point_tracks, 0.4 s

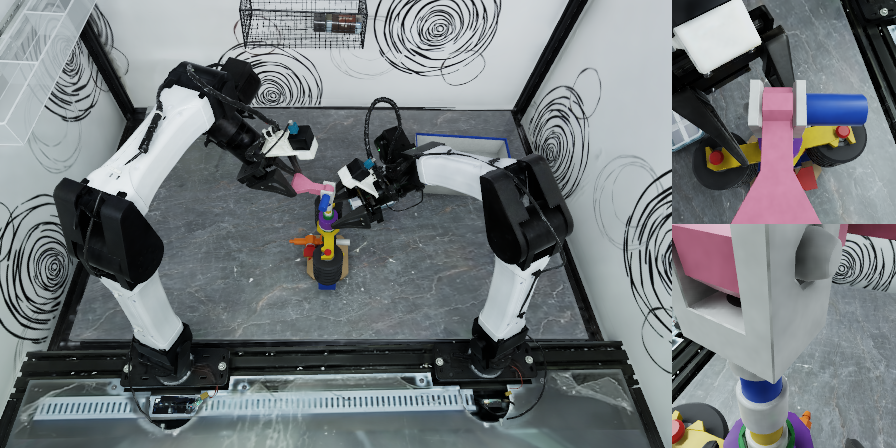R -7 -22 819, -91 42 -1, -37 -79 50, 58. L -79 -77 743, 64 52 56, -22 83 -52, 41. Camera 860, 3 -53 -85
0: (386.5, 188.3, 0.820)
1: (339.6, 228.6, 0.799)
2: (325.5, 198.5, 0.838)
10: (241.7, 140.0, 0.675)
11: (287.9, 195.2, 0.727)
12: (297.1, 169.3, 0.758)

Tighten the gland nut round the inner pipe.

0: (387.4, 189.1, 0.817)
1: (340.8, 230.0, 0.796)
2: (326.3, 200.0, 0.835)
10: (241.5, 140.0, 0.676)
11: (288.7, 192.6, 0.730)
12: (296.1, 171.5, 0.756)
